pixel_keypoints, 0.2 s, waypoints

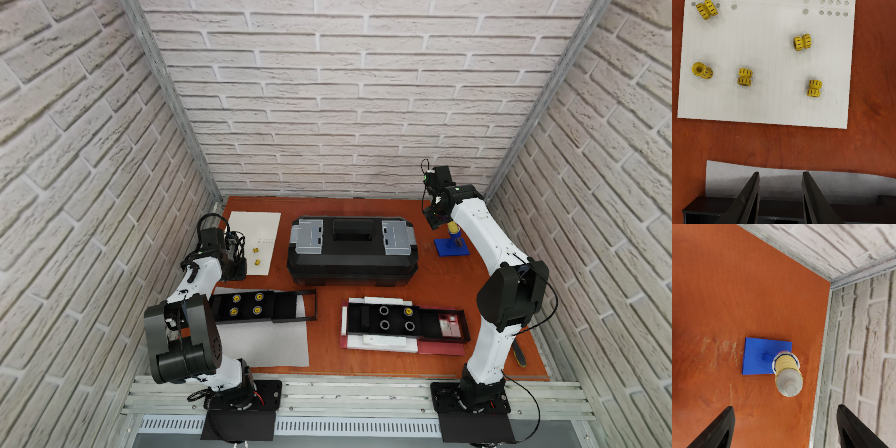R 352 -29 895, 40 11 91, 83 -46 -31, 67. L -322 154 912, -2 24 97, 100 -4 3, 29. Camera 895, 1 -63 -78

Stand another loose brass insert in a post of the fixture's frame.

R607478500598495498621478502 L384554518406556519387559516
